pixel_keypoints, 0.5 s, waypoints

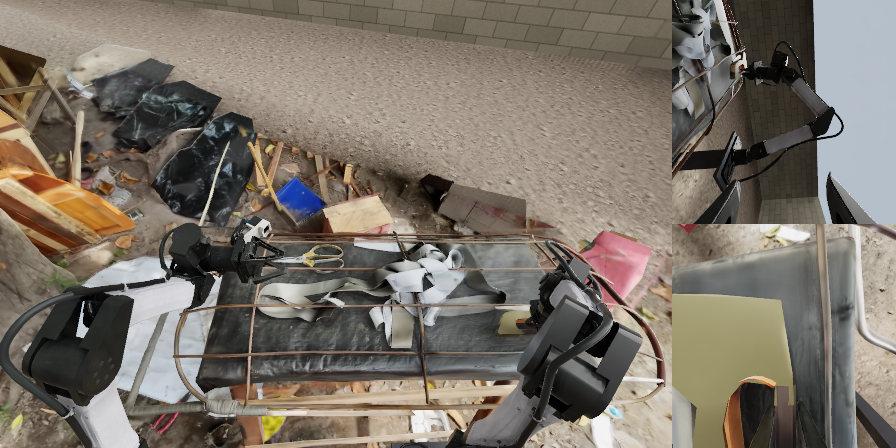R 525 268 828, 37 59 72, -4 78 -62, 13. L -120 84 723, 100 5 -5, -1 -62 -79, 58. Camera 830, 2 -67 -74

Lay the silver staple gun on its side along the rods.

R709641519702667510705679519 L391553500442544504447570497
